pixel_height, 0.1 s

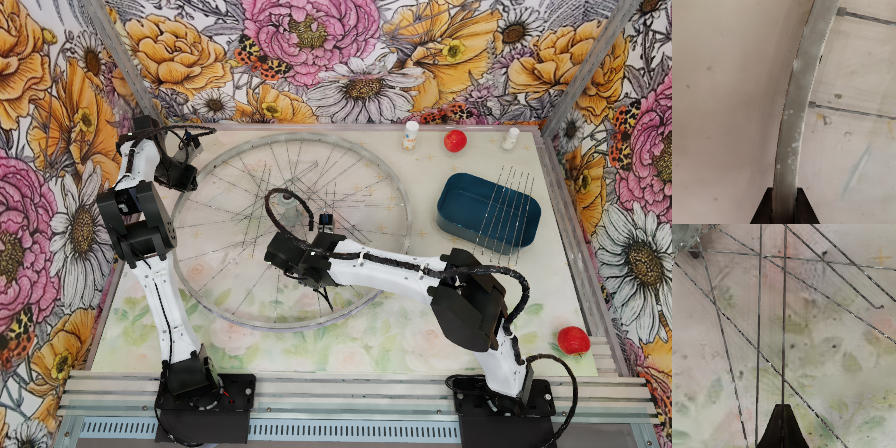R -24 840 379, 7 89 46, 100 -4 -7, 1. L -394 897 646, 17 95 26, 93 -7 -36, 13. Camera 928, 0 86 51, 100 1 0

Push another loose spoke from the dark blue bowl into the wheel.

R327268085500500500499 L192186032500500500495
